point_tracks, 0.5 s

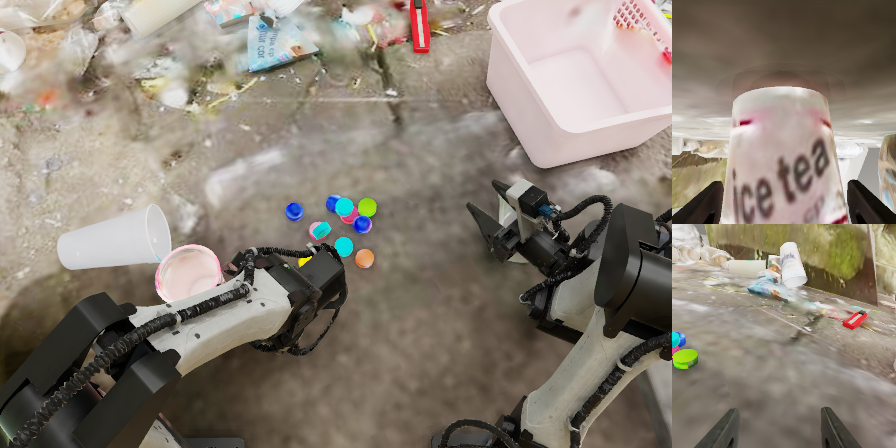R 232 -40 829, -63 -67 40, 76 -64 13, 50. L -185 100 779, -66 -10 74, -51 78 -35, 75. Camera 817, 0 -41 -91
0: (546.5, 251.3, 0.781)
1: (469.4, 212.1, 0.825)
2: (502.1, 183.7, 0.834)
10: (254.2, 310.9, 0.690)
11: (189.1, 320.4, 0.763)
12: (227.9, 266.2, 0.796)

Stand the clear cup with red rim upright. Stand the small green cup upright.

0: (545.8, 255.6, 0.759)
1: (467.5, 219.6, 0.821)
2: (499.9, 199.5, 0.844)
10: (255.4, 314.7, 0.673)
11: (183.5, 332.0, 0.740)
12: (230.3, 264.8, 0.782)
